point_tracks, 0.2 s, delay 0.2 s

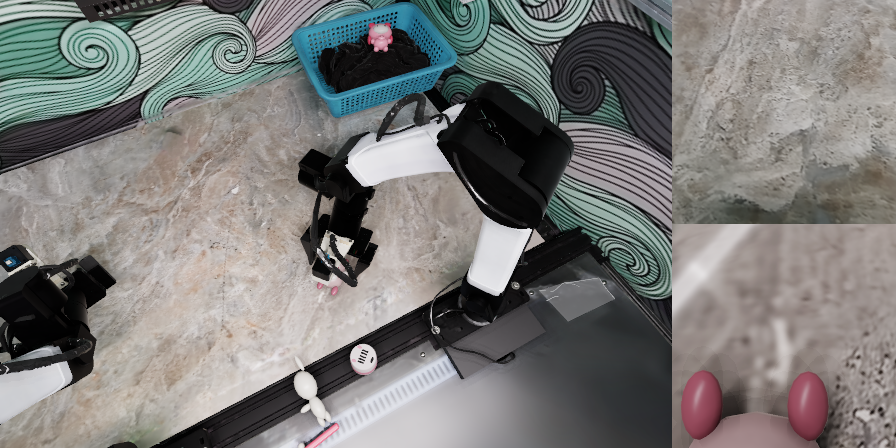R -4 82 711, -20 80 56, -93 -34 16, 88. L -493 101 658, -58 -31 75, 74 -59 32, 94. Camera 700, 0 -46 -89
0: (347.2, 216.0, 0.643)
1: (359.7, 276.2, 0.702)
2: (308.5, 256.4, 0.719)
10: (64.9, 312.6, 0.568)
11: (94.0, 260.0, 0.677)
12: (32.0, 300.5, 0.640)

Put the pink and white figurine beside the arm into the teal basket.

0: (347.1, 221.1, 0.652)
1: (360.2, 281.5, 0.706)
2: (309.1, 261.4, 0.726)
10: (64.9, 312.5, 0.568)
11: (93.8, 259.9, 0.676)
12: (31.8, 300.4, 0.640)
